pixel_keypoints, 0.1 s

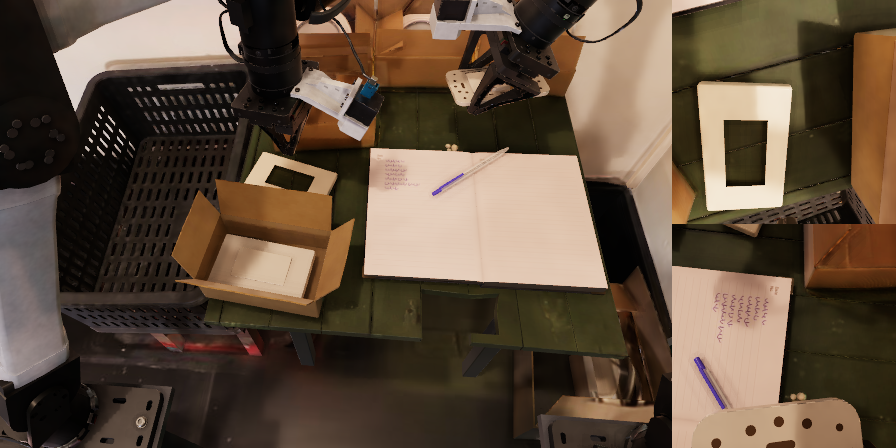R 170 -171 586, -47 47 75, -2 -85 52, 66. L -60 -95 579, 4 64 77, -31 74 -60, 0. Camera 550, -4 -52 -85

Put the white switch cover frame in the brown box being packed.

R718164474642319481631251475 L437247496449389497456373497
